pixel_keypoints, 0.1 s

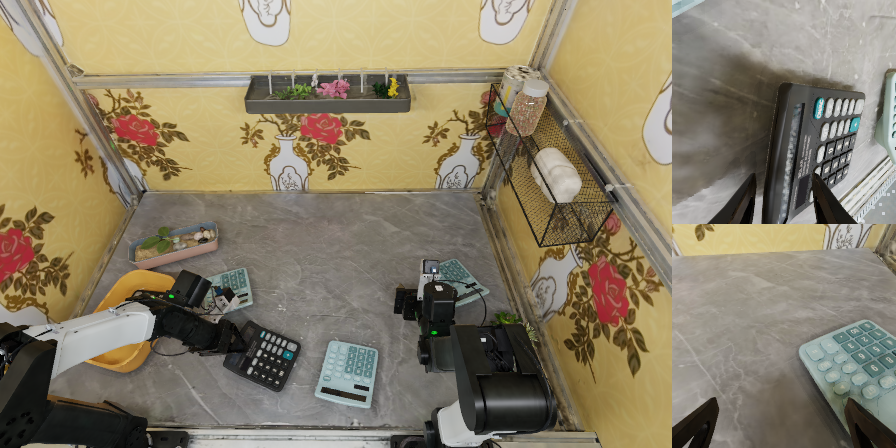R 207 161 917, 2 -34 94, 100 4 -1, 93. L -227 283 849, 57 52 63, 81 -24 -53, 42. Camera 859, -3 -67 -75

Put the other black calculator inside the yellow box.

R594639500 L364659519416681519396684521
